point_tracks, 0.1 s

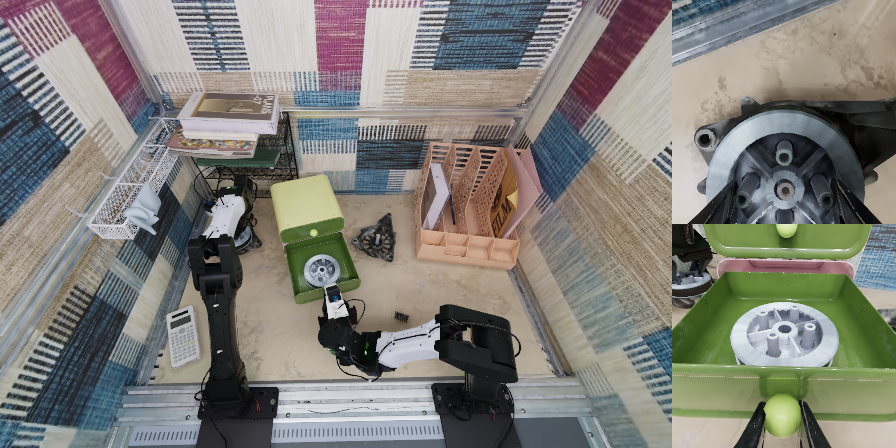R -17 209 818, -28 -56 78, 96 -24 17, 23. L -361 26 1014, -43 43 79, 35 -73 58, 63. Camera 884, 0 -62 -79
0: (342.4, 332.7, 0.724)
1: (322.8, 299.0, 0.814)
2: (337.1, 294.8, 0.822)
10: (239.7, 216.1, 0.918)
11: (240.5, 222.8, 1.038)
12: (227.5, 240.3, 0.989)

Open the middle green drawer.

0: (342.7, 332.0, 0.725)
1: (325.0, 297.9, 0.816)
2: (335.8, 294.8, 0.822)
10: (239.5, 216.3, 0.918)
11: (237.2, 227.5, 1.025)
12: (230.6, 236.2, 1.001)
